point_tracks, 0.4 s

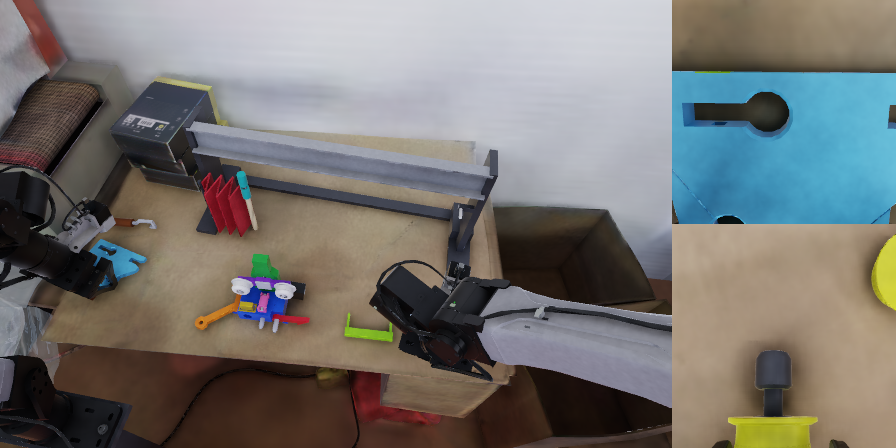R 159 185 663, 15 27 95, 93 28 -23, 43. L -437 93 743, 10 37 92, 92 31 -22, 80. Camera 673, 0 -58 -81
0: (442.2, 339.3, 0.549)
1: (416.0, 332.9, 0.670)
2: (454.8, 346.3, 0.656)
10: (42.2, 255.8, 0.632)
11: (115.0, 285.4, 0.732)
12: (70.7, 266.3, 0.754)

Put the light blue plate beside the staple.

0: (450.9, 340.8, 0.494)
1: (417.9, 327.0, 0.617)
2: (460.1, 341.6, 0.605)
10: (42.2, 255.8, 0.632)
11: (111.7, 284.1, 0.733)
12: (73.7, 267.7, 0.753)
